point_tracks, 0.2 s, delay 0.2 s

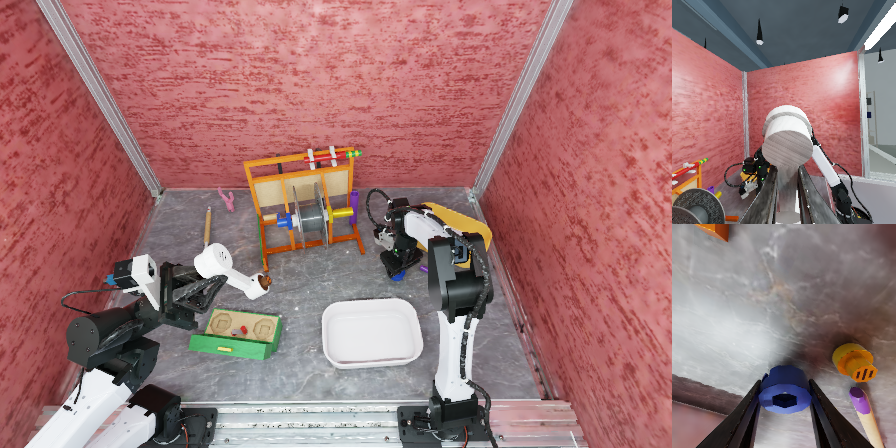R 179 138 994, -3 64 77, 85 -39 35, 46. L -184 78 532, 86 -47 -19, 28 76 -59, 18. Camera 883, 0 -63 -77
0: (404.2, 247.1, 0.901)
1: (387.8, 275.9, 0.983)
2: (405.5, 266.2, 1.005)
10: (160.6, 306.2, 0.555)
11: (219.8, 284.2, 0.521)
12: (217.9, 263.8, 0.543)

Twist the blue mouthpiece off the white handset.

0: (404.4, 251.8, 0.906)
1: (392.1, 280.6, 0.987)
2: (406.5, 272.6, 1.004)
10: (160.6, 306.2, 0.555)
11: (219.4, 280.0, 0.525)
12: (218.3, 267.7, 0.539)
